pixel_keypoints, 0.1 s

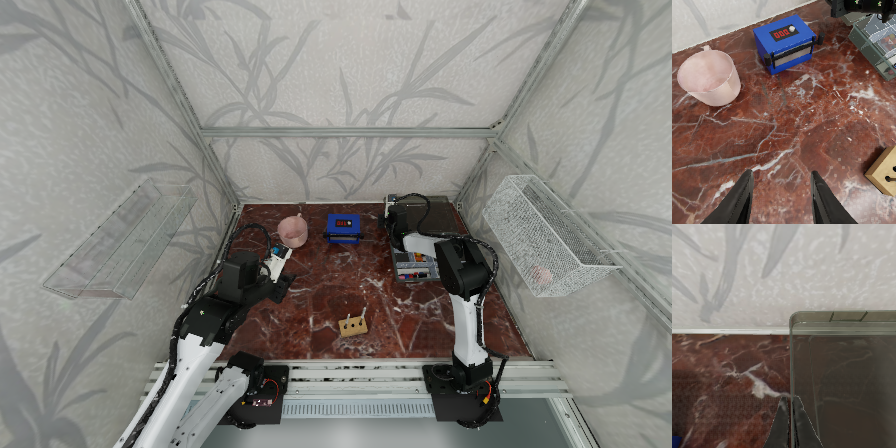R 222 -53 955, -1 -48 88, 100 -2 0, 2. L -142 145 624, 40 -11 91, 86 39 -33, 40. Camera 798, -1 -63 -77

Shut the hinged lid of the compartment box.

R557498468550474461552473461 L422598500461582498443566502
